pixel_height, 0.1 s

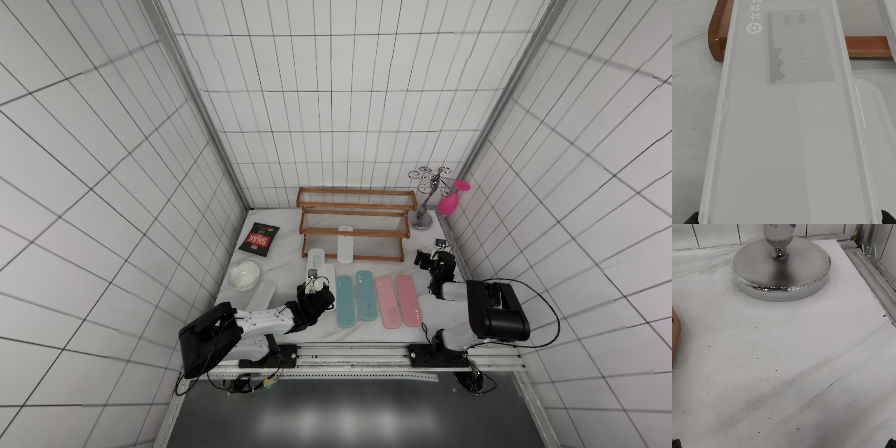R 419 799 509, 17 41 90, 98 1 -19, 93. L -91 815 368, -1 53 85, 100 3 -1, 72. Camera 889, 0 76 65, 100 0 0

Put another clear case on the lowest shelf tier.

R430253090 L319276075500506497478
